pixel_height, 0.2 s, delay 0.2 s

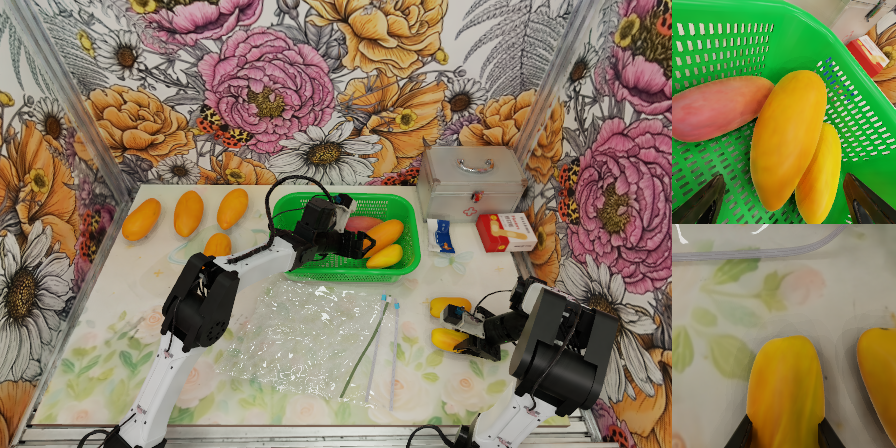R 285 855 387, -56 82 14, 22 -2 98, 38. L 65 803 637, 71 54 46, 70 -43 -57, 87. Camera 878, 1 76 65, 100 -1 0

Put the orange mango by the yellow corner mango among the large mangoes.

R458341023500500500462 L359239079501500499499
